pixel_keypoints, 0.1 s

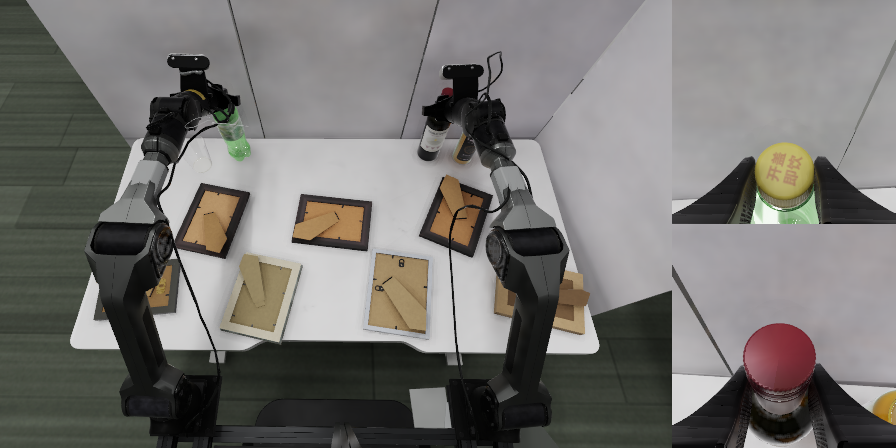R 261 -284 855, -5 -41 91, 100 -6 3, 29. L -277 -302 832, 4 -46 88, 100 4 -3, 30. Camera 848, -1 -44 -90

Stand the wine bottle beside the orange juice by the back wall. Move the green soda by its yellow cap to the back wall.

R628335503591327503627325504 L363325512402314511363312513
